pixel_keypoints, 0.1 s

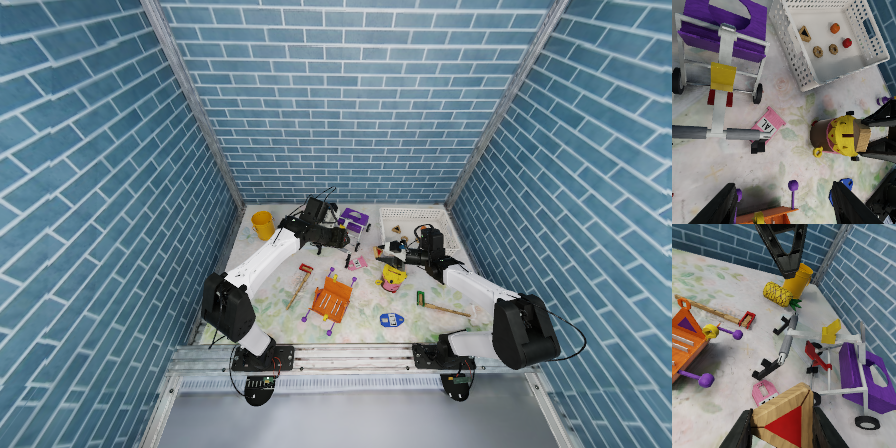R 164 109 808, -89 -4 45, 22 -91 35, 41. L 13 58 792, 56 20 80, 81 3 -58, 67. Camera 864, 1 -65 -76

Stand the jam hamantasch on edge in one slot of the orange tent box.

R579550495543554493545534487 L491510493522526478505525479
